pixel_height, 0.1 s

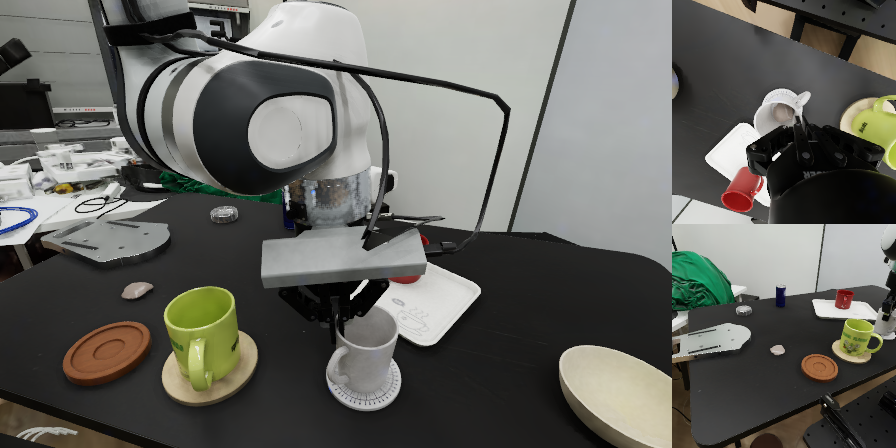R 11 304 318, 9 100 0, -99 9 -6, 7. Camera 392, 1 43 90, 100 -3 0

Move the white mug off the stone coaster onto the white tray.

R341314113500510500493
